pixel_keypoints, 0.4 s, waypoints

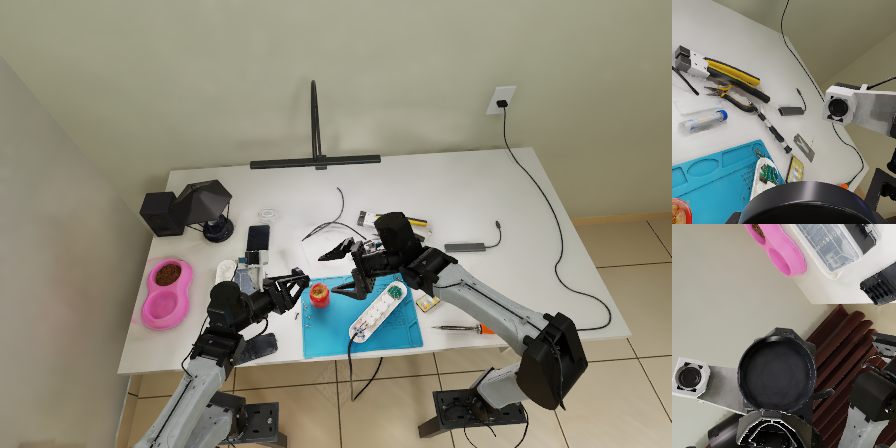R -13 113 805, -91 24 35, 34 90 26, 80. L -85 129 828, 77 -43 47, 50 -6 -86, 55. Camera 987, -3 -56 -83

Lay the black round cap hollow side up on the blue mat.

R515567528461551528477610528 L419624500467583522461581479
